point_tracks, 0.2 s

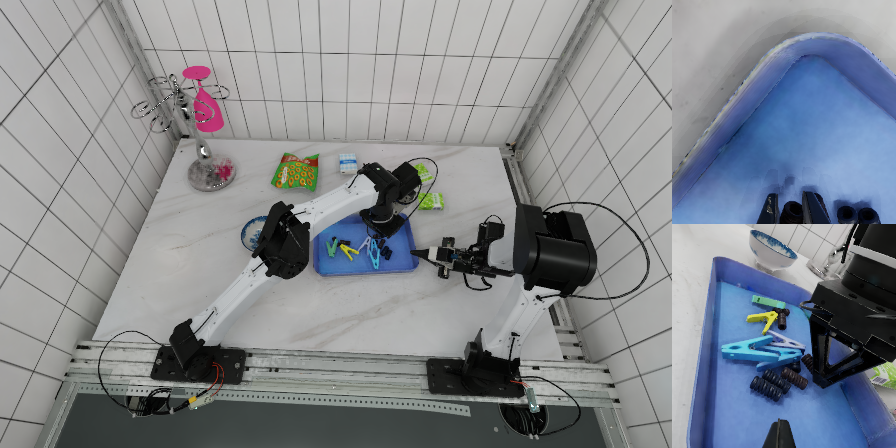R 204 75 899, -93 -14 33, 19 -97 12, 0. L 127 21 963, 14 45 88, 69 60 -41, 14. Camera 833, -1 -57 -82
0: (465.1, 261.6, 0.859)
1: (415.0, 257.0, 0.897)
2: (416.3, 249.3, 0.900)
10: (381.4, 210.4, 0.857)
11: (387.1, 235.5, 0.956)
12: (377.8, 227.9, 0.970)

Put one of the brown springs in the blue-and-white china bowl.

0: (464.6, 263.0, 0.862)
1: (415.0, 259.1, 0.906)
2: (416.2, 251.5, 0.909)
10: (381.1, 207.6, 0.848)
11: (387.5, 232.3, 0.947)
12: (378.8, 225.2, 0.961)
